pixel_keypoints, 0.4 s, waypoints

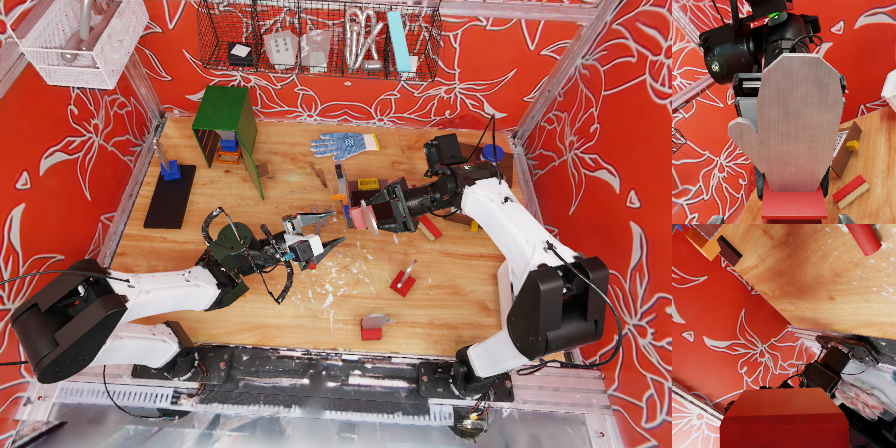R 67 -18 748, -87 25 41, 35 92 19, 44. L -3 7 701, 93 -35 10, 33 93 17, 50. Camera 857, 2 -50 -86

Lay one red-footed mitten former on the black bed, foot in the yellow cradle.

R588427492533456516539469507 L443566528497532574477497594
